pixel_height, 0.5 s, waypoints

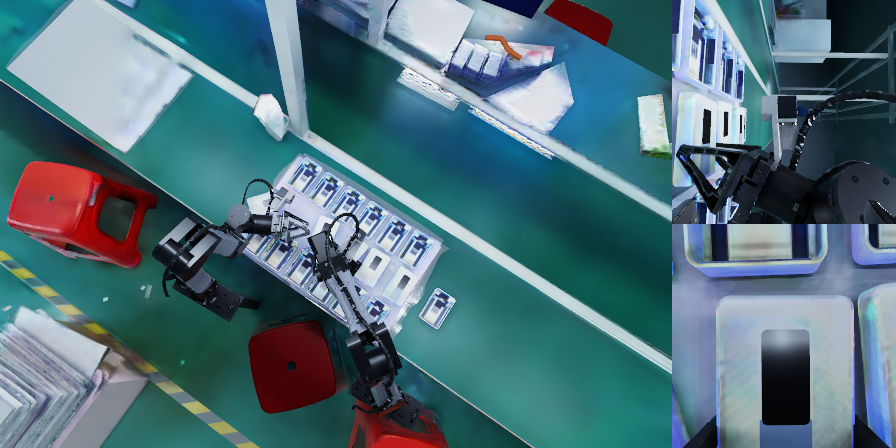R 37 1295 194, 27 91 31, 78 -2 -62, 67. L -83 1192 261, 100 1 -8, 1 -100 1, 93. Camera 1317, 0 97 22, 100 0 0

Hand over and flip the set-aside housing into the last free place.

R347257038504500502515 L305228125500500500501
